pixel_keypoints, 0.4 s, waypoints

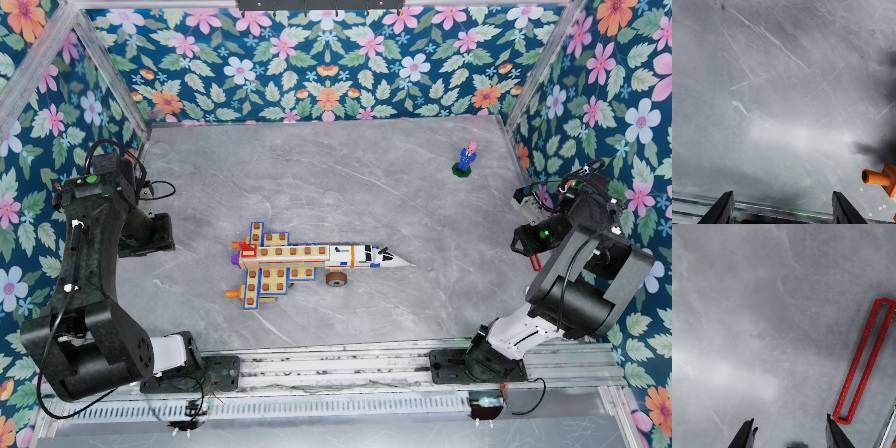R 442 47 892, -9 29 95, 95 -27 17, 42. L -372 51 788, -4 39 92, 98 -16 12, 54. Camera 877, 1 -51 -86

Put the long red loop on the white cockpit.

R739517518696536522719533513 L297503500339532499307541500
